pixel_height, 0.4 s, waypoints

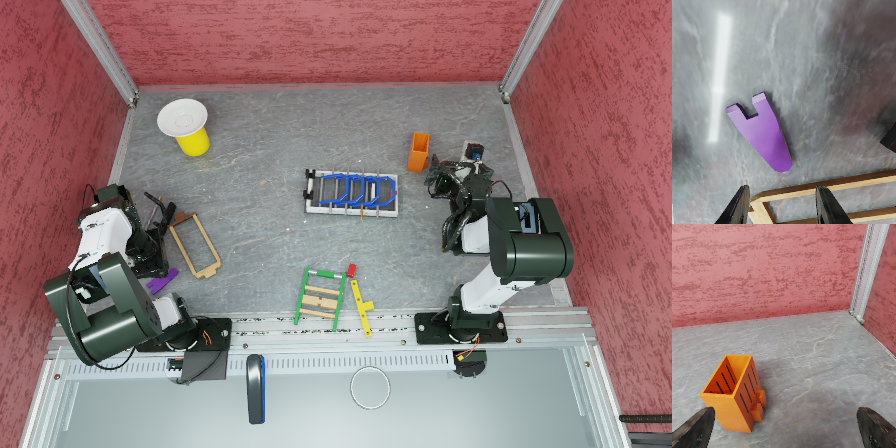R 292 791 581, 5 17 98, 100 7 -6, 99. L -398 868 334, 1 100 1, -32 -1 95, 43. Camera 917, 0 89 46, 100 0 0

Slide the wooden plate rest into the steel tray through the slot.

R455160125 L168255059499549502539
